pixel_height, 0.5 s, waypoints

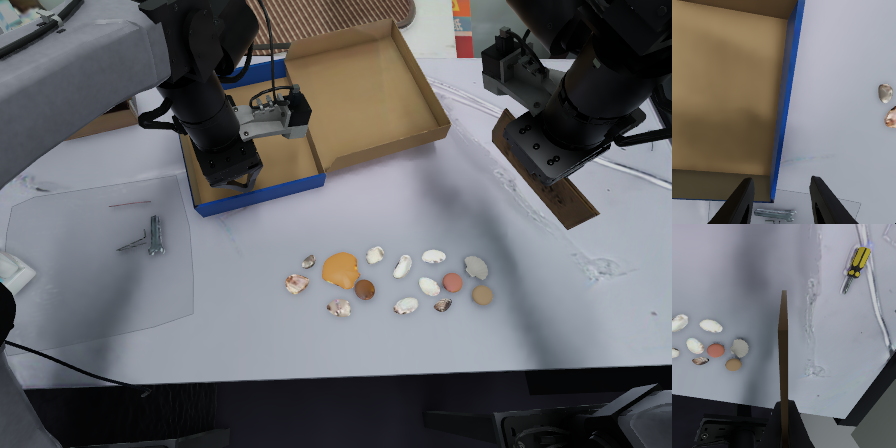R 245 353 245, 21 96 17, 83 -27 48, 3. L -115 460 291, 12 99 3, 41 -2 -91, 42. Camera 560, 3 91 42, 100 -4 0

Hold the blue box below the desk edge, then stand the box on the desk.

R574161217502497488497 L247175084500510505499
